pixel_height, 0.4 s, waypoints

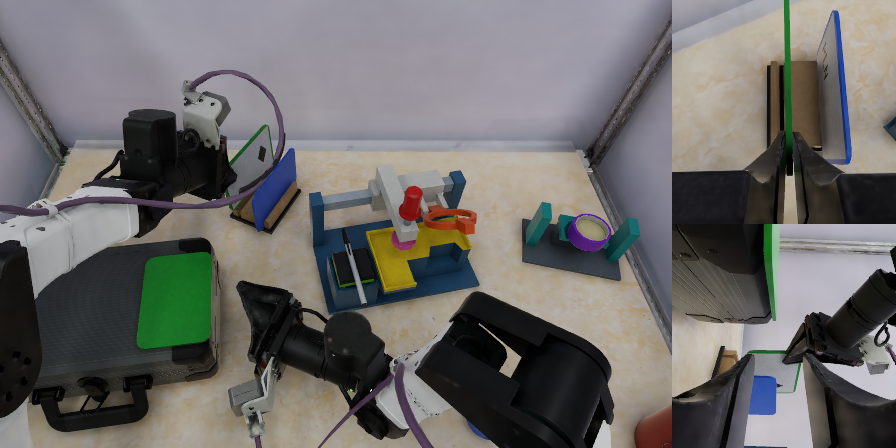R -120 606 324, -92 3 38, -3 -100 -1, 34. L -170 583 550, 40 45 80, 90 -5 -43, 4. Camera 719, 1 79 61, 100 -2 0

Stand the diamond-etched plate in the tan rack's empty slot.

R245303108499499499501 L229174132504499503496
